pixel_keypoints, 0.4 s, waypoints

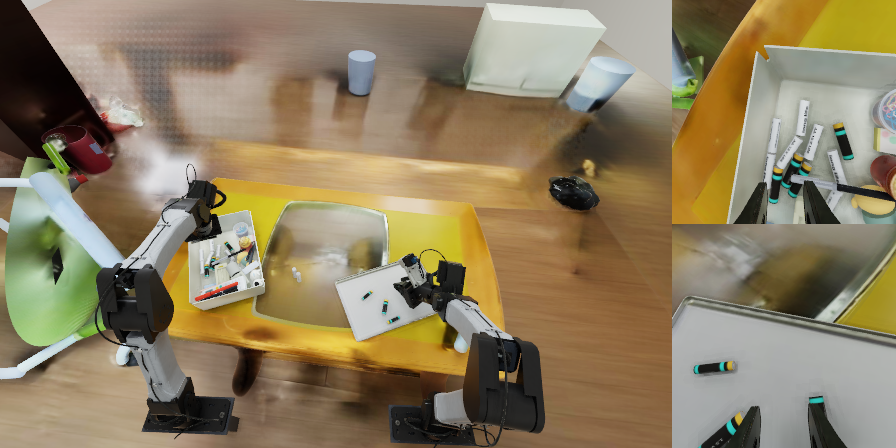R 202 186 891, -51 -6 86, 80 -41 44, 32. L -425 33 904, -39 26 88, 86 -24 45, 25. Camera 887, 2 -62 -79

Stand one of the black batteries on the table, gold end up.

R607607517571599515579586510 L366501500373514498362517502
